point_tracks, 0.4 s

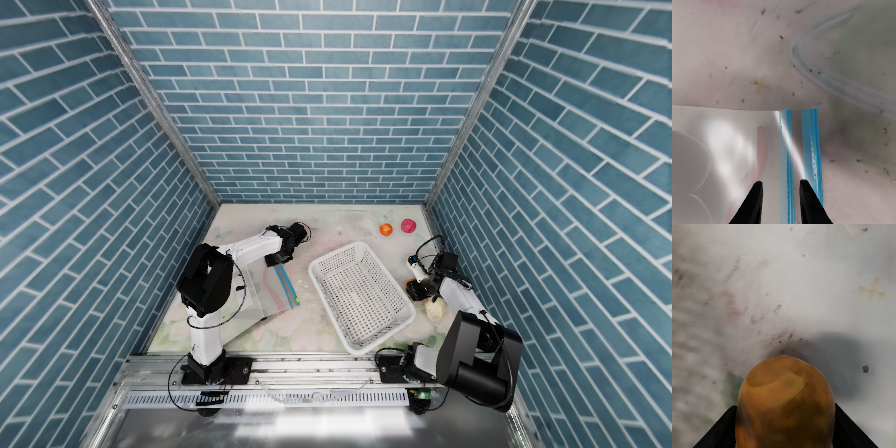R 306 246 784, -10 34 94, 95 -26 19, 60. L -260 148 846, -48 35 81, 81 -19 56, 28. Camera 801, 1 -64 -77
0: (432.4, 286.4, 0.672)
1: (406.4, 291.3, 0.776)
2: (424.6, 284.8, 0.792)
10: (280.9, 253.0, 0.749)
11: (279.0, 258.1, 0.859)
12: (267.7, 261.4, 0.832)

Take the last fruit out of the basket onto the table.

0: (431.4, 286.1, 0.675)
1: (402.7, 291.5, 0.776)
2: (424.1, 283.5, 0.798)
10: (280.9, 253.0, 0.749)
11: (279.0, 258.1, 0.859)
12: (267.8, 261.4, 0.832)
